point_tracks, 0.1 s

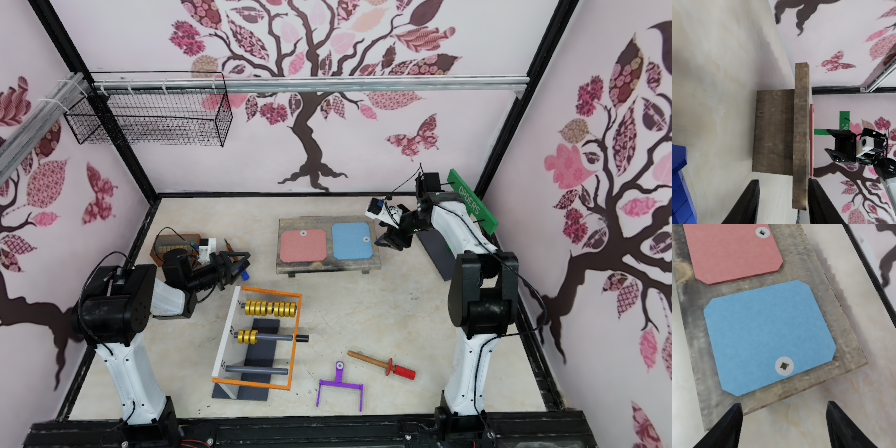R 126 26 952, -61 27 75, 28 -81 52, 61. L -257 102 973, 77 -33 55, 23 -66 -72, 35. Camera 889, 0 -64 -77
0: (415.5, 221.7, 0.863)
1: (378.4, 245.9, 0.932)
2: (384.5, 221.7, 0.973)
10: (203.2, 278.1, 0.907)
11: (245.2, 254.5, 0.953)
12: (244.5, 265.8, 0.993)

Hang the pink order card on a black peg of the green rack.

0: (409.8, 218.0, 0.876)
1: (377.1, 250.1, 0.928)
2: (377.0, 226.8, 0.978)
10: (209.2, 272.7, 0.916)
11: (250.0, 248.0, 0.944)
12: (252.4, 259.5, 0.985)
